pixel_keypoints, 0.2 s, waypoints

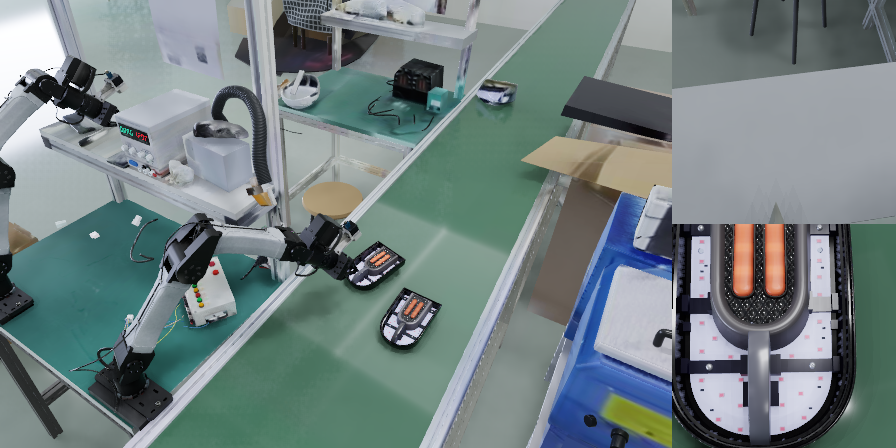R 33 116 1350, 57 26 78, 64 46 -62, 47. L -630 -300 1438, 47 23 85, 75 40 -52, 11. Camera 1018, 1 -80 -60

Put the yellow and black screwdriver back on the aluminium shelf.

R487550506501554508519576505 L256325508294354509291351505
